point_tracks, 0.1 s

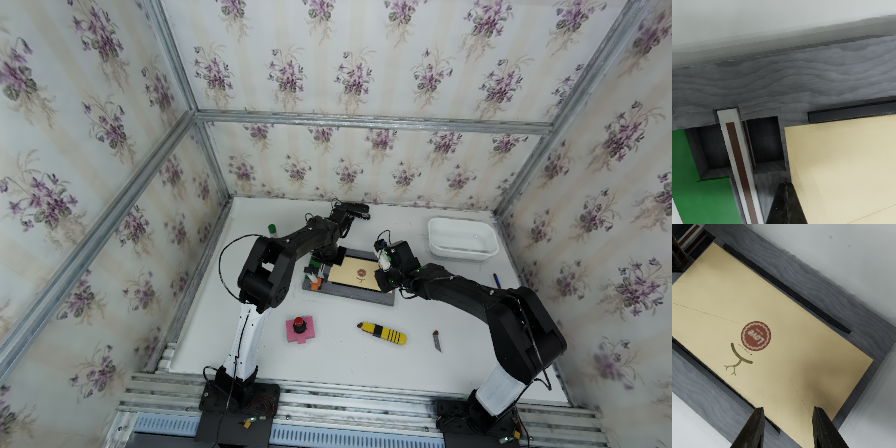R 148 167 929, -25 13 96, 90 -32 28, 31. L -18 136 1014, 6 50 86, 95 24 -21, 0. Camera 889, 1 -65 -76
0: (399.4, 277.6, 0.814)
1: (375.3, 278.9, 0.922)
2: (388.7, 273.0, 0.936)
10: (328.2, 248.1, 0.911)
11: (333.7, 263.6, 1.012)
12: (328.3, 262.0, 1.016)

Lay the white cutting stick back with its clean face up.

0: (399.4, 277.6, 0.814)
1: (375.3, 278.8, 0.921)
2: (388.7, 273.0, 0.936)
10: (326.8, 243.4, 0.895)
11: (332.4, 259.0, 0.997)
12: (326.9, 257.4, 1.001)
